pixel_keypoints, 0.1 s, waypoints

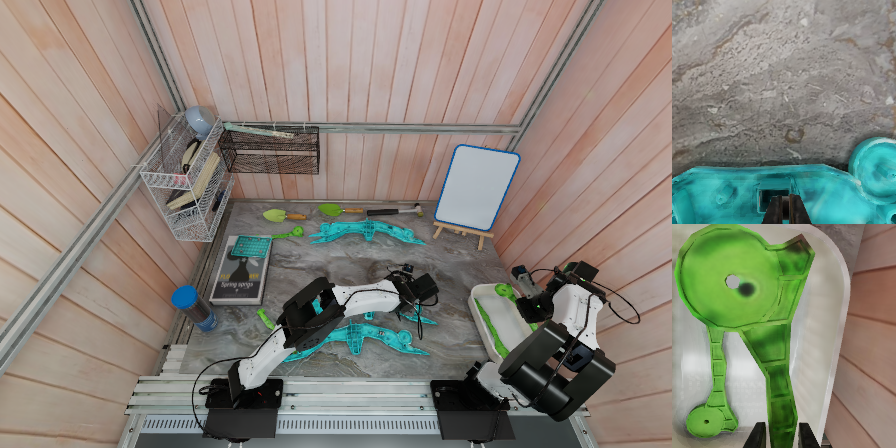R 550 253 787, 14 44 89, 96 -27 -2, 15. L 201 251 896, 14 25 96, 94 28 -21, 4. Camera 886, 1 -65 -76

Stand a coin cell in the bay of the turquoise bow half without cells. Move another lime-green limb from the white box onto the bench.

R711619500685631500691629500 L563616501562615502558613500
